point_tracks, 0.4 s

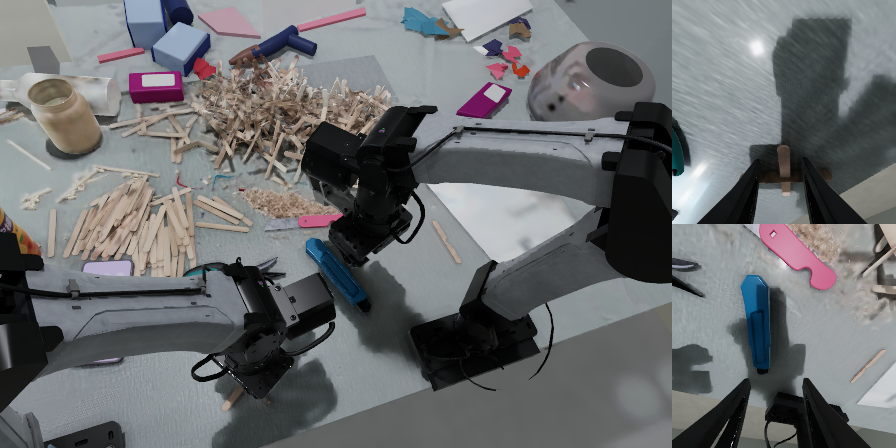R 43 41 705, -8 52 85, 75 -53 40, 54. L -123 213 666, -14 52 84, 78 59 -24, 42. Camera 703, 11 -51 -85
0: (375.7, 207.9, 0.603)
1: (345.9, 264.9, 0.690)
2: (380.9, 237.9, 0.720)
10: (249.6, 346.2, 0.565)
11: (267.0, 385.4, 0.659)
12: (235.5, 356.9, 0.673)

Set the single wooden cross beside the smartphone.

0: (352.0, 213.8, 0.601)
1: (322.7, 268.4, 0.689)
2: (360.7, 242.9, 0.718)
10: (251.5, 347.8, 0.573)
11: (266.2, 382.0, 0.669)
12: (242.6, 361.1, 0.681)
